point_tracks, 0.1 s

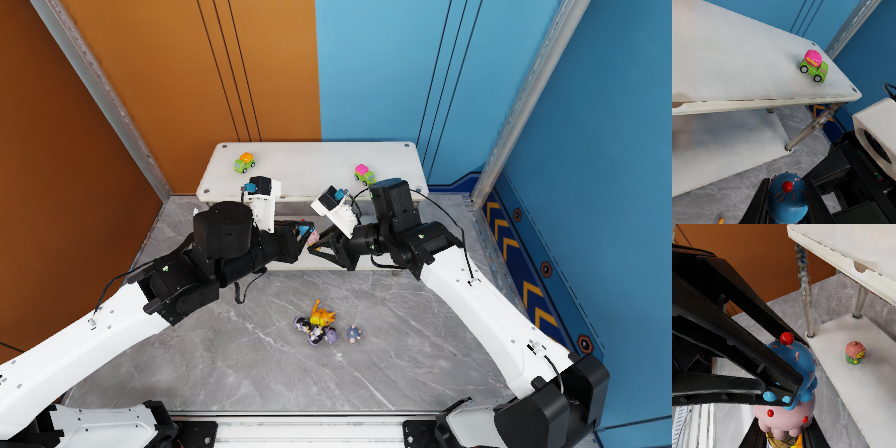R -41 44 603, -88 13 46, 31 -57 76, 24. L -62 6 580, 61 -33 72, 77 3 -64, 25. Camera 796, -1 -64 -77
0: (371.2, 239.3, 0.548)
1: (311.8, 252.7, 0.586)
2: (319.7, 239.0, 0.619)
10: (254.9, 251.7, 0.493)
11: (312.7, 227.4, 0.565)
12: (296.5, 226.6, 0.594)

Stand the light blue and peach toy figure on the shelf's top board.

0: (371.1, 239.0, 0.548)
1: (309.5, 256.4, 0.577)
2: (321.7, 235.2, 0.629)
10: (255.2, 252.1, 0.492)
11: (311.8, 227.2, 0.566)
12: (298.4, 226.7, 0.590)
